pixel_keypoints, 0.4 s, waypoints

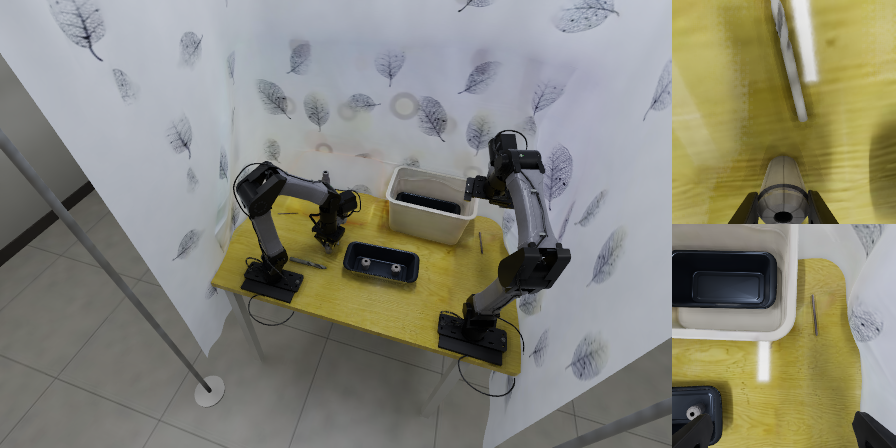R 442 -69 1008, 13 29 95, 96 21 -20, 92. L -26 76 1240, 0 68 73, 87 37 -34, 33. Camera 998, 0 -68 -73

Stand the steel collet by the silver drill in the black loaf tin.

R660441500 L496485459497523465493519456
